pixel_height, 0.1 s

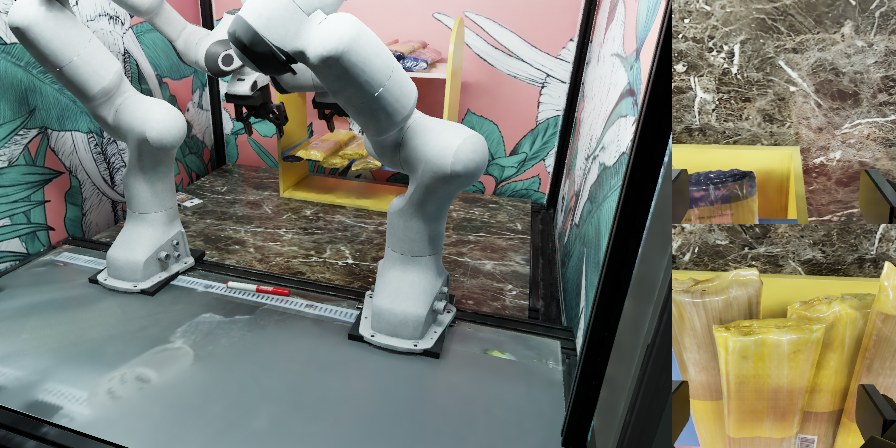R 35 342 1383, 18 88 43, -94 2 35, 85. L -194 359 1394, 10 96 26, -94 0 34, 85. Camera 598, 0 41 91, 100 0 0

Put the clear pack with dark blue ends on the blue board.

R348129261499500500500
